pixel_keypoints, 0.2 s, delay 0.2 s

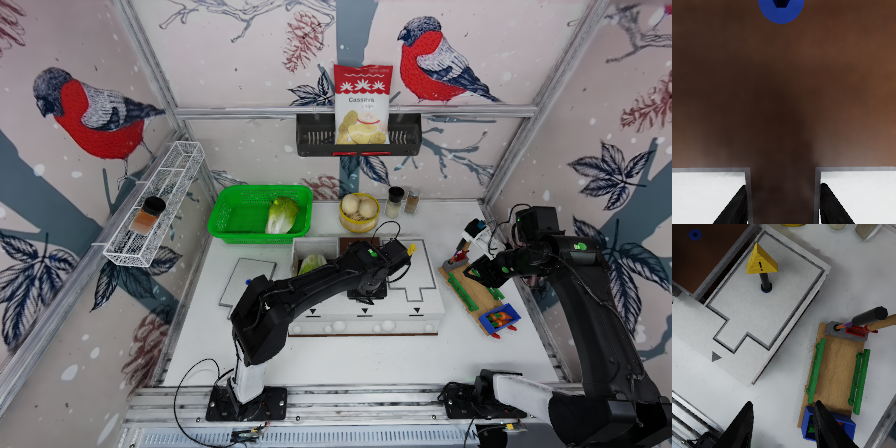R 348 113 706, -29 25 92, 81 -44 38, 43. L 80 194 801, 1 44 90, 100 -2 -1, 46. Camera 878, 0 -65 -76

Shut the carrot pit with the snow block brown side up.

R679558500630575502644558498 L532585511531602509524602508
